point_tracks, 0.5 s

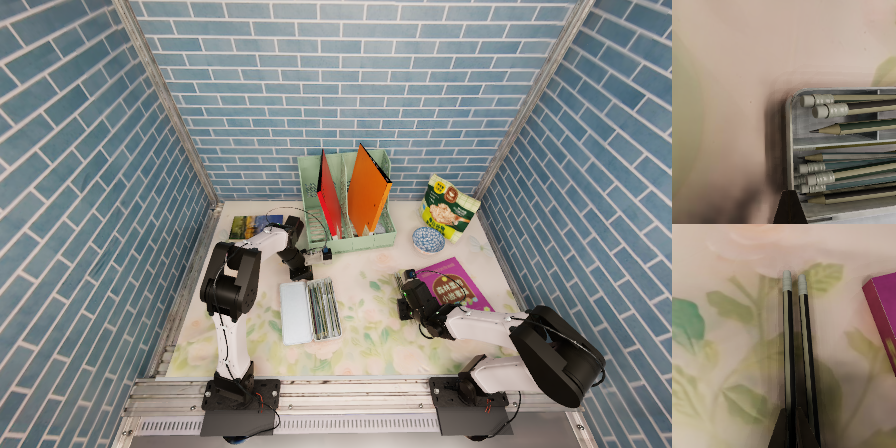R 230 254 915, -9 2 100, 99 -12 10, 5. L -88 183 945, 39 64 66, 18 65 -74, 0. Camera 885, 1 -64 -77
0: (419.8, 310.9, 0.796)
1: (401.7, 301.0, 0.914)
2: (409.1, 299.8, 0.916)
10: (293.1, 257.7, 0.866)
11: (310.7, 279.8, 0.938)
12: (310.0, 275.2, 0.953)

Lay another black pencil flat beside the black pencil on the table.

0: (419.7, 312.1, 0.798)
1: (401.6, 301.4, 0.916)
2: (407.3, 300.5, 0.919)
10: (293.5, 260.2, 0.873)
11: (310.1, 282.9, 0.943)
12: (309.4, 278.3, 0.958)
